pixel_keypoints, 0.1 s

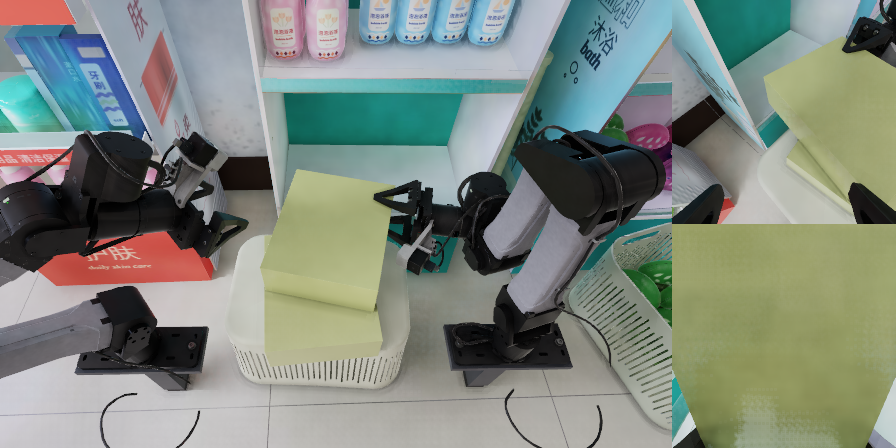R 81 -22 747, -98 -13 14, -3 -60 -80, 74. L -174 -27 621, 60 -10 80, 67 61 -42, 91. Camera 724, 2 -59 -81

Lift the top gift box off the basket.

R608491496542491478544463522 L313482500409508499368442502
